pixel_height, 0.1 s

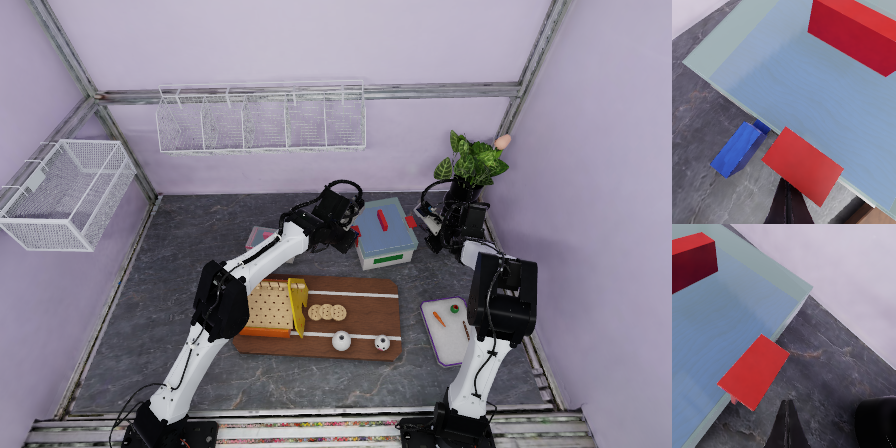R 252 793 645, -45 50 74, 70 -32 64, 0. L 30 788 602, 40 78 48, 75 2 -66, 0. Camera 881, -1 77 64, 100 1 0

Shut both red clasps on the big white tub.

R439223154498505498514 L342227171500500501500
